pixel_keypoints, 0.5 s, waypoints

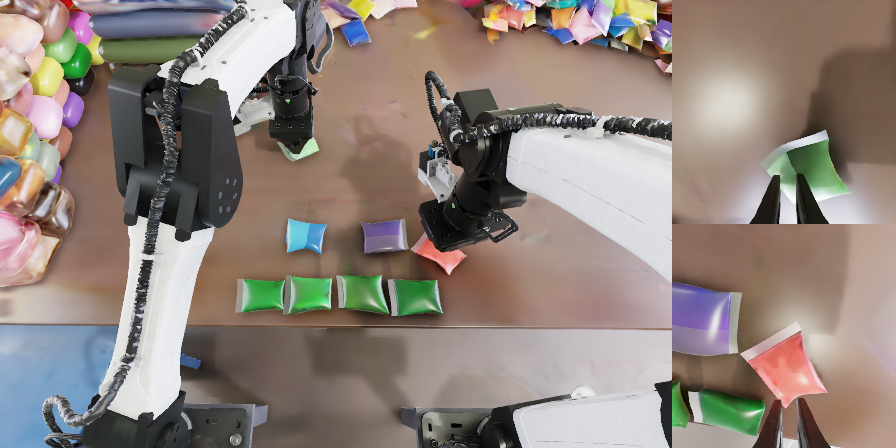R 168 25 555, 0 43 90, 95 -27 13, 11. L -72 -141 653, -2 48 87, -2 -87 48, 11. Camera 565, 0 -42 -91

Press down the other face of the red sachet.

R640469483603530487619522486 L453286461460359469460376475
